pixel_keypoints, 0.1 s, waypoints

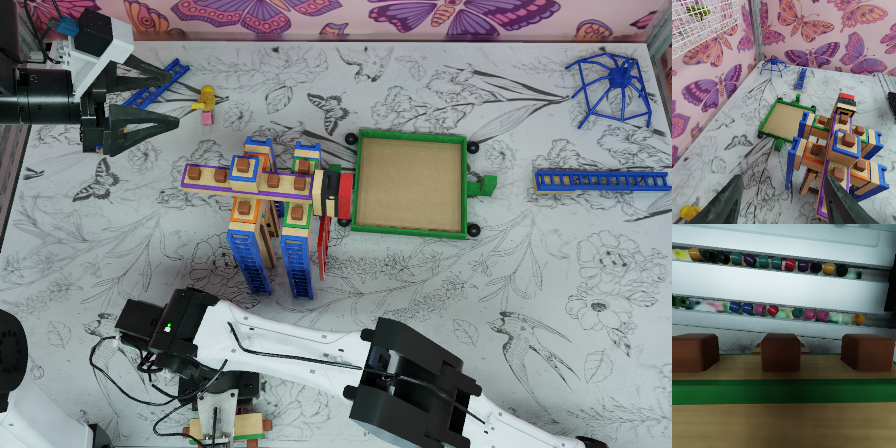R -147 246 818, 2 62 78, -100 8 -4, 31. L -193 -140 659, 91 -7 41, 25 88 -40, 60. Camera 866, 0 -40 -92

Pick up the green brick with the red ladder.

R381707501402763500388764502 L211311501334361499325271501
